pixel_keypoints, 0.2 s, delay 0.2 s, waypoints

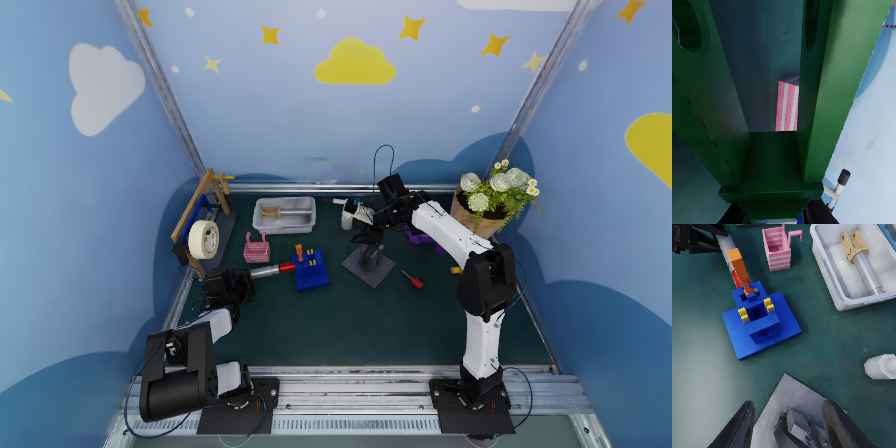R 60 29 868, -69 36 63, 19 -75 64, 47. L -285 169 912, 6 -27 96, -13 -96 -26, 31. Camera 870, 0 -65 -76

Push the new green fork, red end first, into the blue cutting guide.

R550493500517528496520501503 L404603502417571507418580498
